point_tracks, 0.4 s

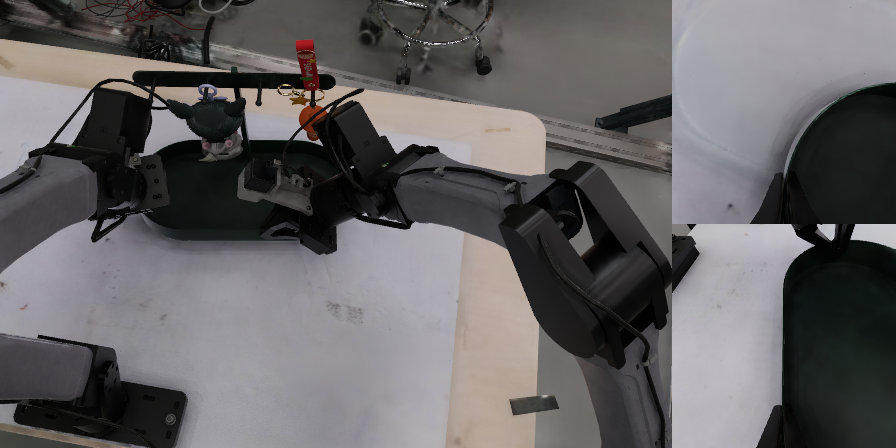R -88 9 859, -79 34 52, -2 -85 52, 3. L -275 -45 888, -14 0 99, 97 -21 14, 4. Camera 827, 0 -43 -90
0: (340.9, 198.6, 0.797)
1: (269.1, 238.2, 0.853)
2: (269.7, 223.6, 0.865)
10: (119.4, 186.1, 0.769)
11: (144.7, 189.8, 0.889)
12: (126.7, 193.3, 0.886)

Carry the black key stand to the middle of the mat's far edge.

0: (288.8, 168.7, 0.788)
1: (217.2, 193.8, 0.851)
2: (220.4, 180.5, 0.860)
10: (69.7, 128.8, 0.772)
11: (105.8, 128.5, 0.891)
12: (90.7, 130.1, 0.890)
